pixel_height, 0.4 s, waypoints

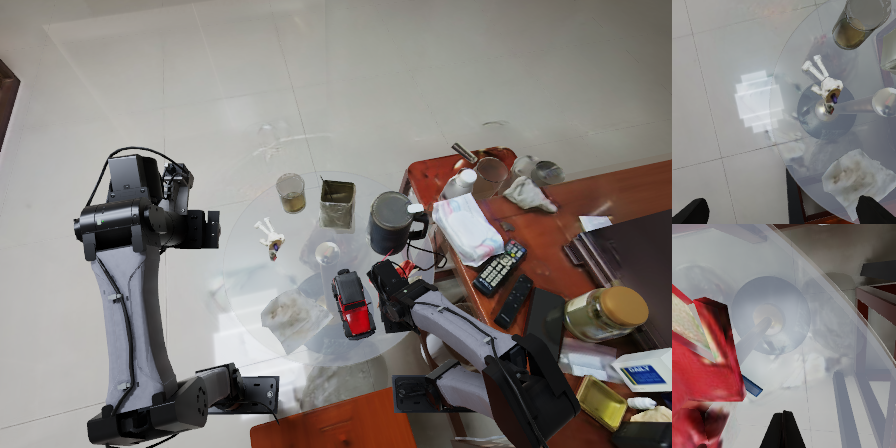R 156 884 231, 3 98 19, 12 18 -98, 2. L -269 599 315, 1 90 44, 100 -1 1, 92. Camera 898, 2 87 48, 100 -2 0

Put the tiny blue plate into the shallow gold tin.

R393309025489494501501 L193230299
